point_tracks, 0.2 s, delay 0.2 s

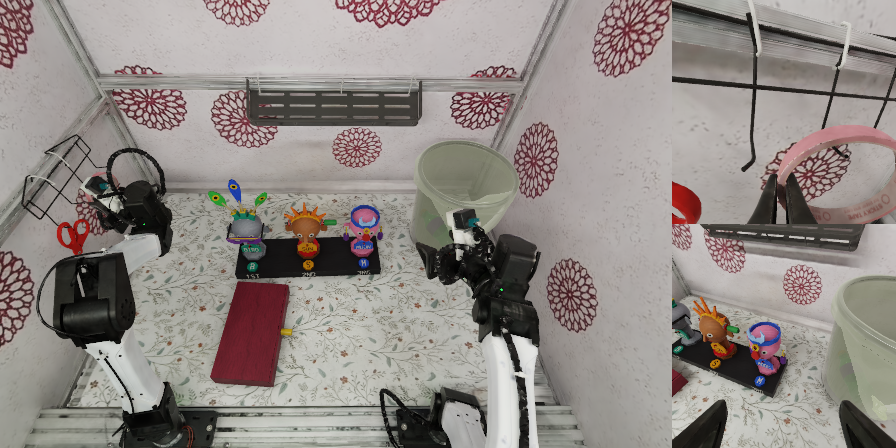R 217 37 721, -38 -46 80, 91 -31 26, 81. L -597 -51 844, -97 -21 15, 26 -82 50, 5. Camera 887, 1 -64 -77
0: (478.5, 274.1, 0.625)
1: (417.8, 249.3, 0.708)
2: (457.3, 234.1, 0.735)
10: (138.7, 213.3, 0.825)
11: (99.7, 199.5, 0.850)
12: (93.4, 207.6, 0.837)

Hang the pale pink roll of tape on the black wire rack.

0: (478.4, 274.1, 0.625)
1: (417.8, 249.3, 0.708)
2: (457.2, 234.1, 0.735)
10: (129.6, 214.1, 0.832)
11: (91.0, 200.5, 0.857)
12: (86.0, 206.8, 0.847)
